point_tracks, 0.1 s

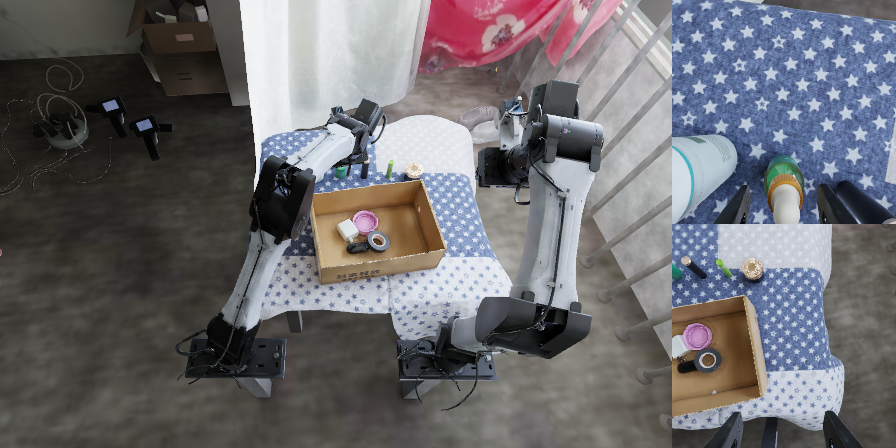R 300 -93 750, -1 5 100, 100 2 1, 53. L 14 -182 1074, -15 1 99, 97 -20 15, 44. Camera 901, 2 -52 -85
0: (523.8, 162.2, 0.631)
1: (474.3, 174.9, 0.750)
2: (512.3, 175.8, 0.751)
10: (349.3, 149.0, 0.956)
11: (352.5, 155.5, 1.079)
12: (329.9, 159.6, 1.070)

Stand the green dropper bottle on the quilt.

0: (523.9, 162.3, 0.630)
1: (474.3, 174.9, 0.750)
2: (512.4, 175.8, 0.751)
10: (348.7, 149.1, 0.945)
11: (351.7, 157.9, 1.069)
12: (328.9, 161.7, 1.059)
